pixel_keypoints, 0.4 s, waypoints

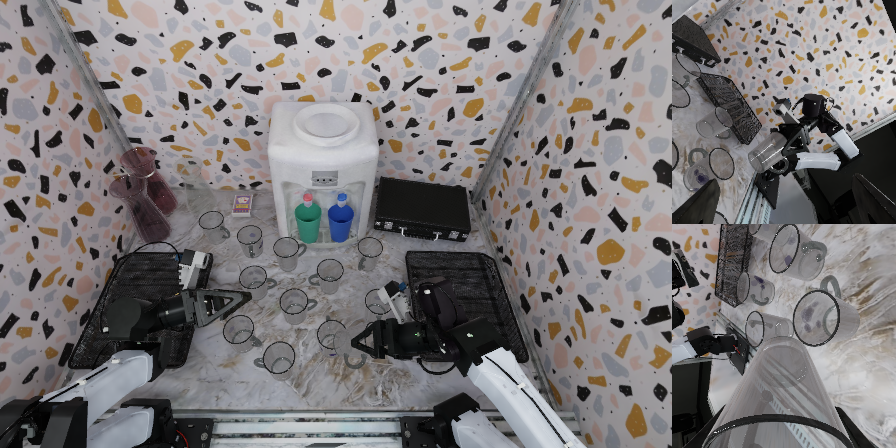R 66 246 713, -79 28 54, 61 32 73, 70. L -190 148 686, 96 -25 10, 5 -20 -98, 98. Camera 872, 4 -65 -76

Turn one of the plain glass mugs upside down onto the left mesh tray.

R555621526491621462500616473 L359631507412607507423607506
